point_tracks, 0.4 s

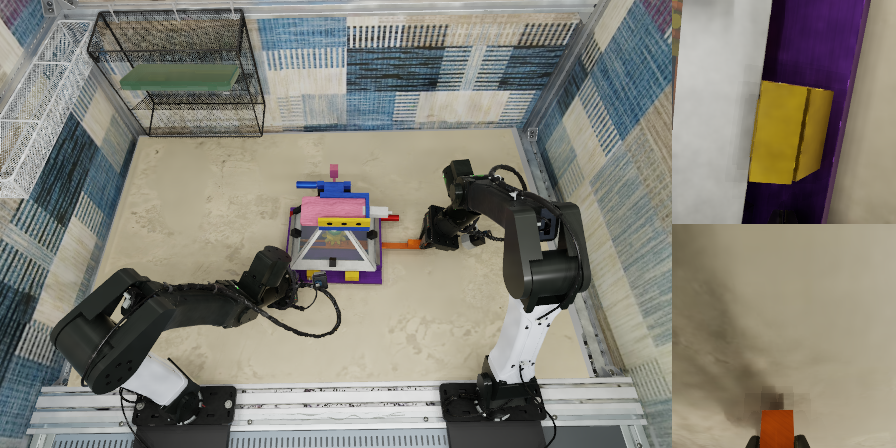R 215 45 977, -34 46 82, -5 86 -50, 14. L -98 122 949, 34 -11 93, 13 99 6, 0. Camera 898, -2 -51 -86
0: (452.9, 219.6, 0.878)
1: (423.9, 236.4, 0.986)
2: (424.8, 248.9, 0.969)
10: (269.1, 288.8, 0.837)
11: (294.9, 279.9, 0.950)
12: (293.7, 271.6, 0.948)

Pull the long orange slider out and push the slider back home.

0: (447.5, 218.2, 0.882)
1: (417.5, 235.9, 0.986)
2: (418.5, 247.2, 0.970)
10: (267.9, 291.5, 0.839)
11: (293.1, 283.9, 0.952)
12: (292.1, 275.6, 0.952)
